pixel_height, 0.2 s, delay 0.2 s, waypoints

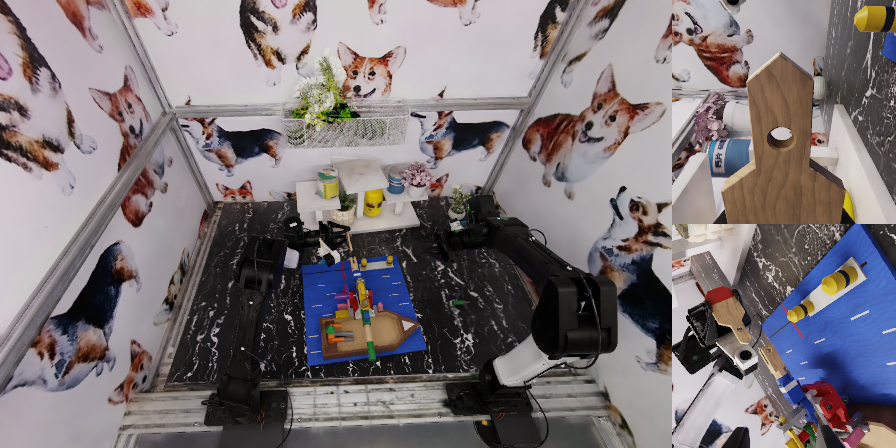R 242 676 512, -73 62 29, 45 75 -48, 32. L 23 754 626, 99 -2 16, 3 100 -3, 43. Camera 863, -1 75 66, 100 2 0

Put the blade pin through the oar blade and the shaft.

R435267130461538465501 L347238086499502500457
